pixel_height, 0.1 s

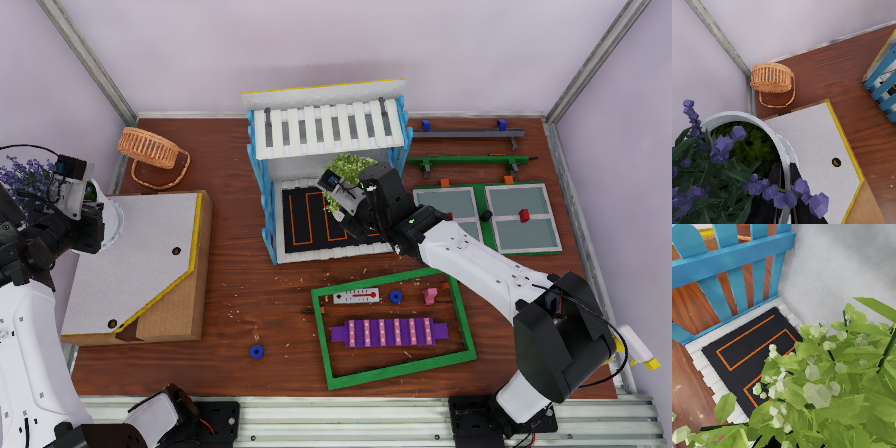R 7 736 390, -53 67 53, 54 -22 81, 6. L -419 610 319, 0 65 76, 96 22 -19, 9. Camera 875, -1 91 42, 100 1 0

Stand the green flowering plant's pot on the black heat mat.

R340198143501498501494 L095207265500500500491
